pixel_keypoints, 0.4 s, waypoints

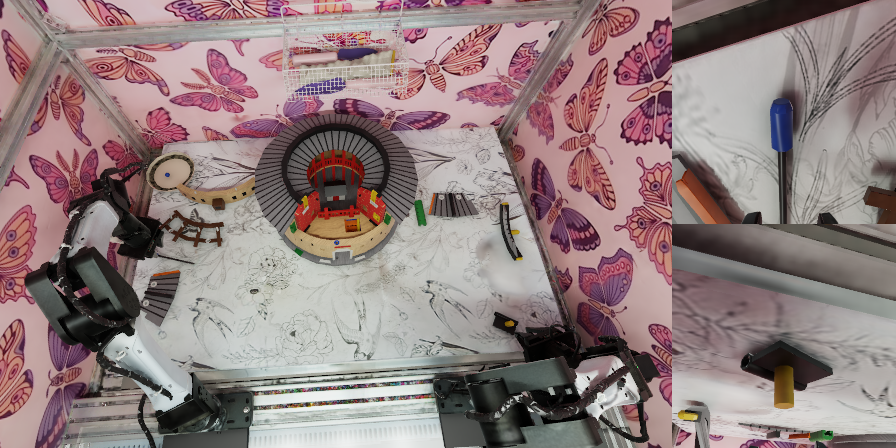R 428 250 764, -11 -12 99, -94 32 -7, 23. L -474 68 885, -2 42 91, 22 -88 42, 24. Camera 869, -1 -44 -90

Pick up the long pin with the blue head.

R728705500694660500679668500 L305520536330537529325555533
